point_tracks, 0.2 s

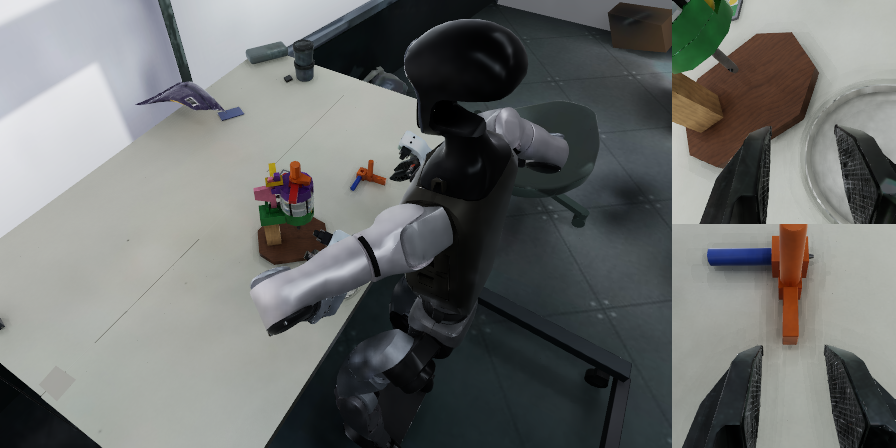R 147 -125 1109, -68 15 71, 44 -69 57, 27. L -24 65 909, -6 -30 95, 87 45 19, 30. Camera 825, 0 -64 -77
0: (436.4, 161.6, 1.024)
1: (392.0, 179.7, 1.096)
2: (399.0, 167.8, 1.123)
10: (326.6, 280.9, 0.795)
11: (334.9, 261.4, 0.914)
12: (313.5, 250.8, 0.904)

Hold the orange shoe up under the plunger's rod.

0: (436.4, 161.7, 1.024)
1: (391.9, 179.6, 1.096)
2: (398.9, 167.9, 1.123)
10: (328.5, 283.3, 0.803)
11: (335.7, 260.1, 0.920)
12: (312.7, 252.5, 0.910)
